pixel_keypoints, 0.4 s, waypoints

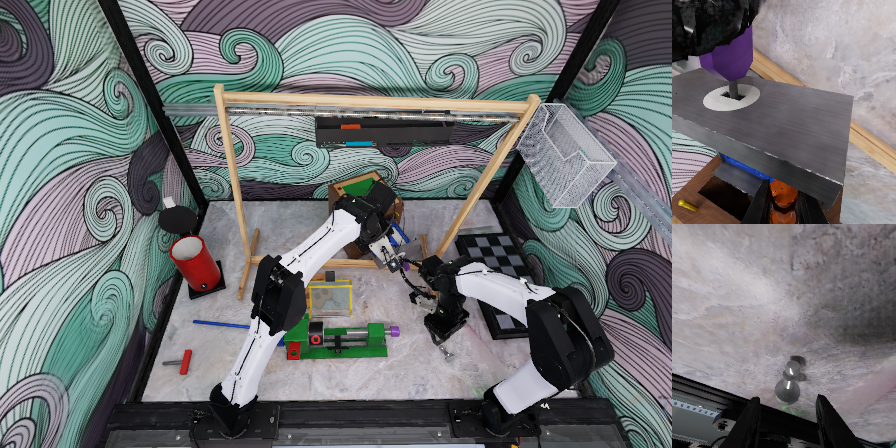R 282 301 839, 5 80 59, 81 -38 45, 37. L 121 53 907, 30 32 90, -82 57 8, 18. Camera 888, 0 -65 -76

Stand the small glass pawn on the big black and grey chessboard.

R609624502601678496616665484 L534508498537531498546522499
